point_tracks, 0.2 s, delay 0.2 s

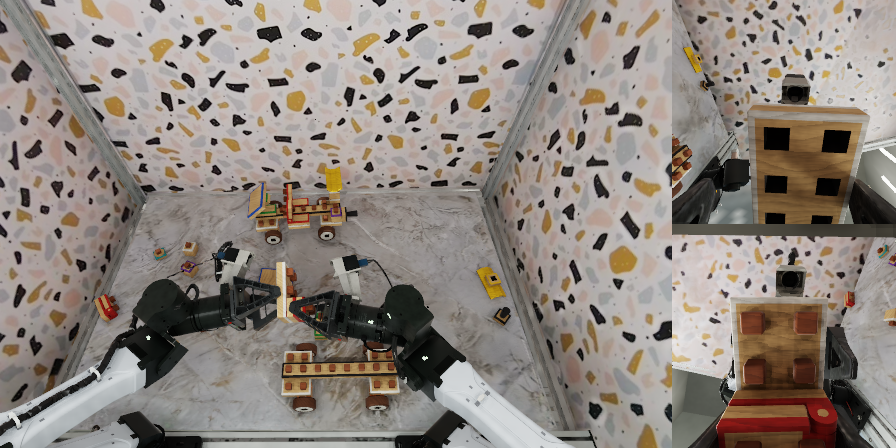R -63 151 643, -98 -14 13, 7 39 92, 63. L -103 135 667, 98 -19 4, -5 -43 -90, 91. Camera 907, -3 -63 -77
0: (368.5, 323.2, 0.628)
1: (295.6, 306.8, 0.605)
2: (303.2, 315.1, 0.682)
10: (212.3, 312.4, 0.662)
11: (272.5, 291.2, 0.617)
12: (284.1, 306.3, 0.717)

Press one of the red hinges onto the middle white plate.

0: (368.4, 323.2, 0.628)
1: (297.6, 309.1, 0.624)
2: (301.5, 313.4, 0.663)
10: (212.9, 307.8, 0.654)
11: (273.0, 285.6, 0.606)
12: (285.7, 299.8, 0.708)
